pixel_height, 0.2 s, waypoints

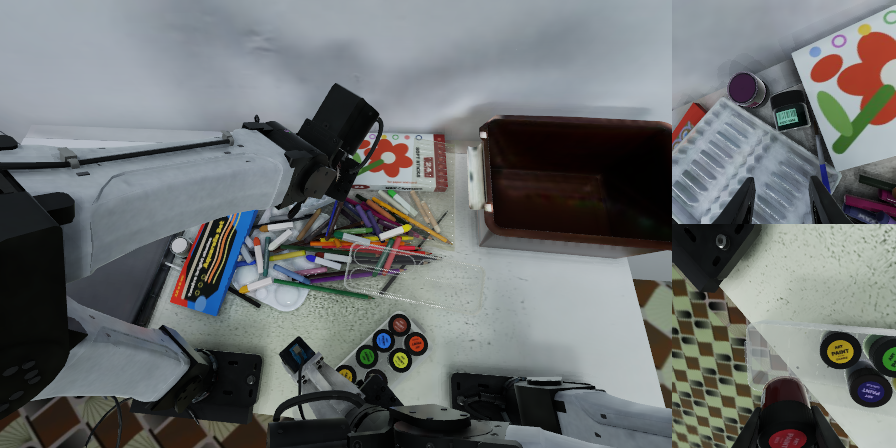R -17 464 -80, -29 96 -3, 71 24 66, 33. L -42 491 303, 1 83 55, 89 24 -38, 39. Camera 557, -5 93 37, 100 5 0

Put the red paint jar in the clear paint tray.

R349416082504499491490 L335155064516482497499
